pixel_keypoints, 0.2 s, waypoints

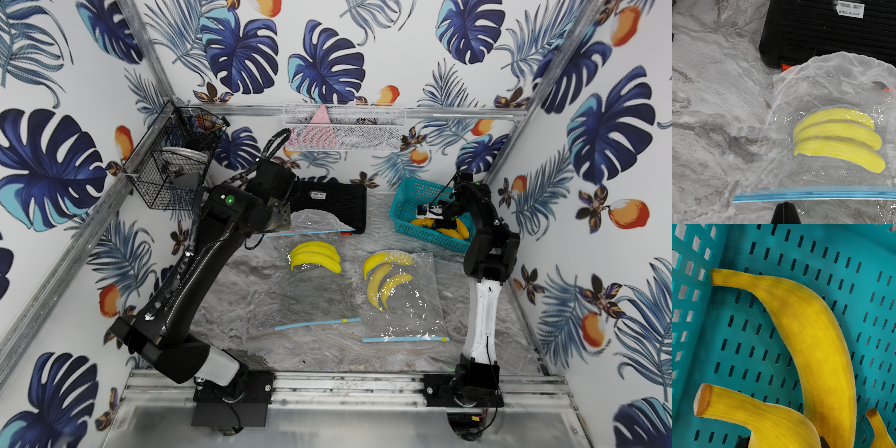R 370 -2 1060, -29 38 88, 8 -90 42, 30. L -158 -13 687, -10 1 100, 99 -8 10, 0. Camera 878, 2 -63 -78

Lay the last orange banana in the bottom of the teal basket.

R615481509596513504594491510 L429489500
